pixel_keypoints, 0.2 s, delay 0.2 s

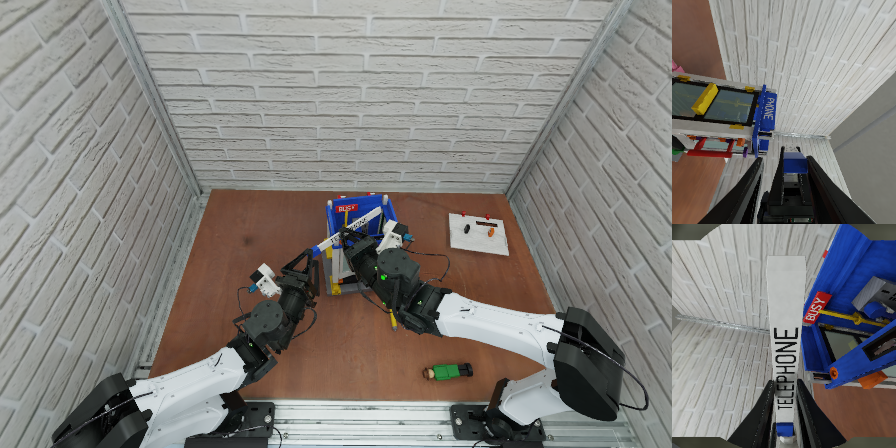R 22 26 750, -51 -61 61, 23 59 78, 21. L -57 81 744, 34 -79 51, -20 -59 -78, 42. Camera 897, 1 -62 -78

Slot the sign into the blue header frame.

R540571498508512503511522490 L454623492474544508477554474
